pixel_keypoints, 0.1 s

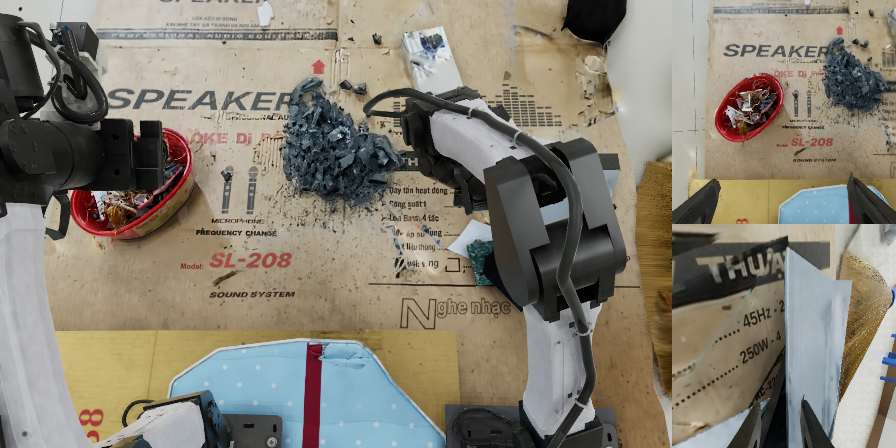R 271 -37 851, 76 26 60, 63 -10 -77, 25. L -229 -75 598, 5 -15 99, 100 1 -5, 92. Camera 854, -5 -35 -93

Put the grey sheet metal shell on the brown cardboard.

R636428501680468489691466511
